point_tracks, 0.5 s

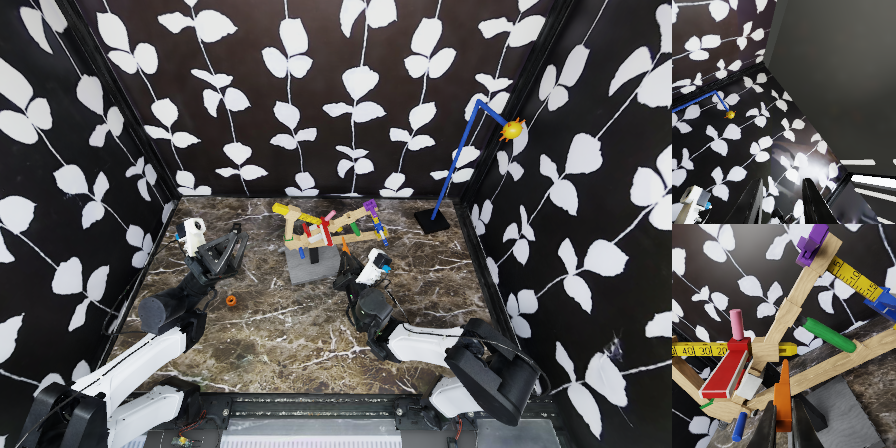R 29 86 802, -24 -78 57, 73 25 64, 11. L -195 29 601, 68 -71 -20, -29 -1 -96, 28. Camera 892, 1 -64 -77
0: (359.6, 298.3, 0.733)
1: (342.7, 255.3, 0.792)
2: (351.0, 257.4, 0.812)
10: (201.5, 279.4, 0.625)
11: (229.6, 239.3, 0.578)
12: (244.3, 238.3, 0.624)

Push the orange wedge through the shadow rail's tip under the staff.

0: (356.8, 314.7, 0.720)
1: (338.1, 270.0, 0.776)
2: (344.9, 269.3, 0.785)
10: (190.3, 294.6, 0.642)
11: (237.5, 261.0, 0.640)
12: (246.8, 271.0, 0.689)
